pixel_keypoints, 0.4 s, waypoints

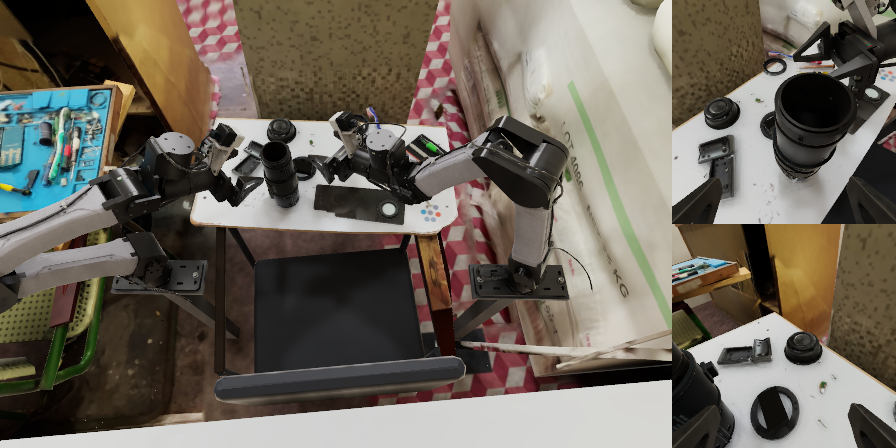R -24 -181 957, -77 -42 48, 62 -66 42, 92. L -191 -121 871, 67 -29 69, 64 69 -33, 91. Camera 908, -2 -43 -90

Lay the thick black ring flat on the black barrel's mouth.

R530384496482368532525346521 L345422486411433502377385500
